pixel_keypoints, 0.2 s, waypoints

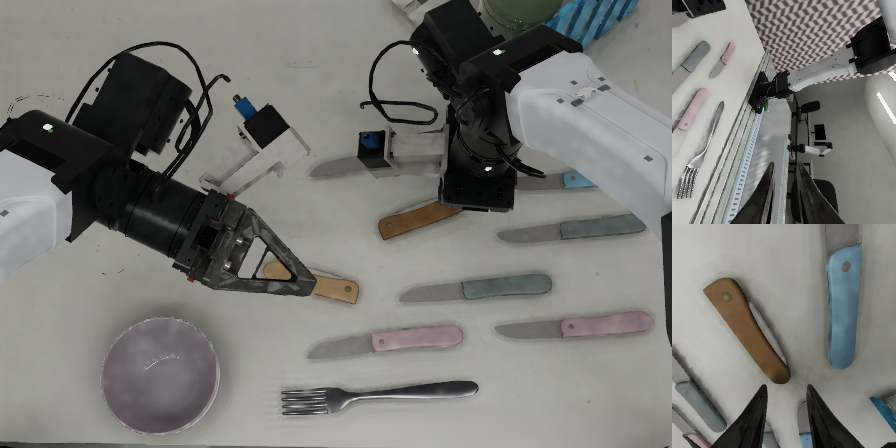R 133 -37 879, -1 29 96, 7 -95 29, 35. L -29 46 680, 90 44 5, 8 -6 -99, 20. Camera 853, -1 -32 -95

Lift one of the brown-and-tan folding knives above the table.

R648392520631503514633424518 L328487500465586503462585497
